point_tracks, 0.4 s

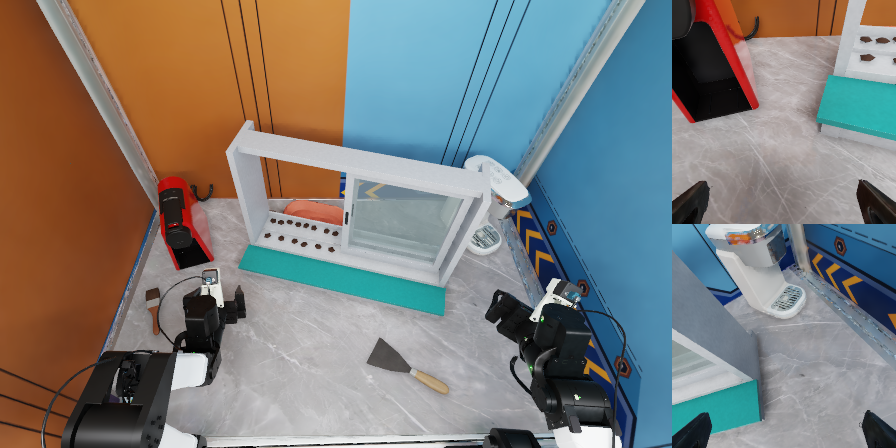R 376 171 732, 20 -34 92, 86 51 0, 95. L -298 171 904, -14 -45 88, 99 -1 15, 95. Camera 901, 3 -62 -78
0: (536.9, 344.7, 0.621)
1: (494.3, 292.8, 0.732)
2: (542.2, 321.1, 0.732)
10: (211.4, 324.0, 0.798)
11: (242.4, 290.2, 0.913)
12: (195.7, 292.2, 0.896)

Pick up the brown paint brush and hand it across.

10: (197.7, 319.2, 0.789)
11: (229.3, 288.7, 0.907)
12: (185.2, 291.2, 0.891)
